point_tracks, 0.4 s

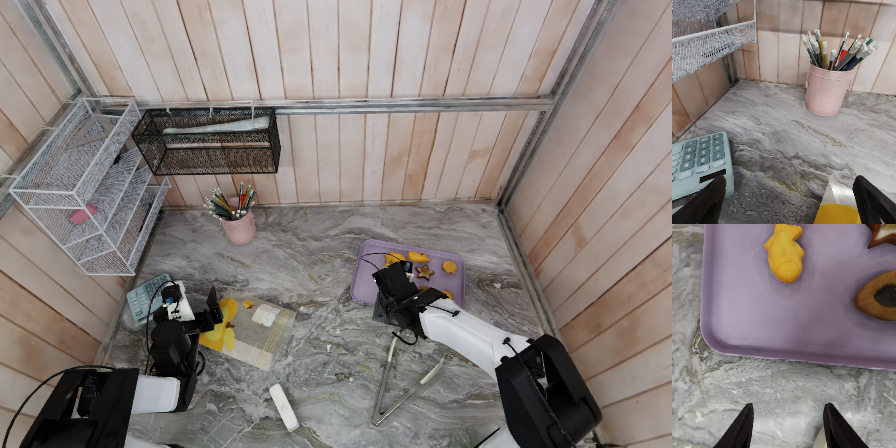R 135 214 889, -5 22 98, 97 23 0, 50. L -348 176 875, -16 -63 76, 98 -18 6, 93. Camera 894, -2 -64 -77
0: (401.4, 311.3, 0.772)
1: (376.8, 307.1, 0.889)
2: (404.3, 313.5, 0.889)
10: (185.3, 338.9, 0.784)
11: (216.4, 291.7, 0.879)
12: (169.6, 300.5, 0.872)

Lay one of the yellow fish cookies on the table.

0: (398.0, 287.9, 0.810)
1: (374.7, 281.4, 0.928)
2: (401.8, 284.4, 0.931)
10: (185.3, 338.9, 0.784)
11: (216.4, 291.6, 0.879)
12: (169.6, 300.5, 0.872)
